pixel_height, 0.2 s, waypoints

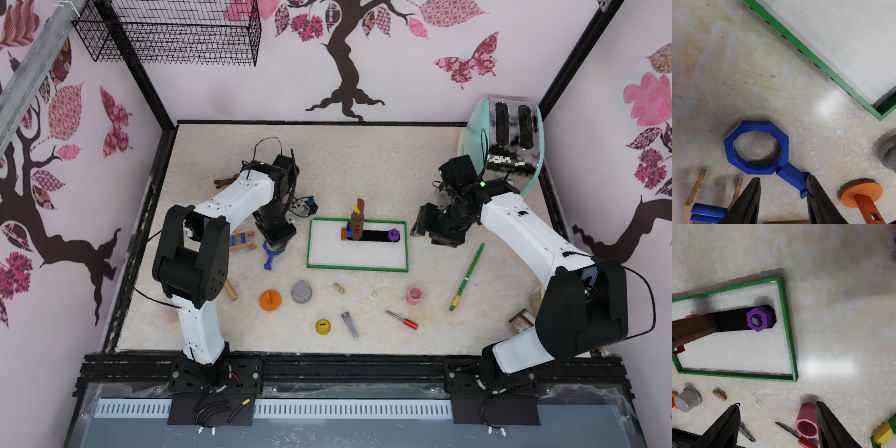R 211 797 416, -31 94 14, 92 34 -19, 55. L -143 862 432, -2 100 -8, 57 -5 -82, 33. Camera 918, 0 87 49, 100 0 0

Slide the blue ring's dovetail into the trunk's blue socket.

R433234143530461502501 L278243055498500501499
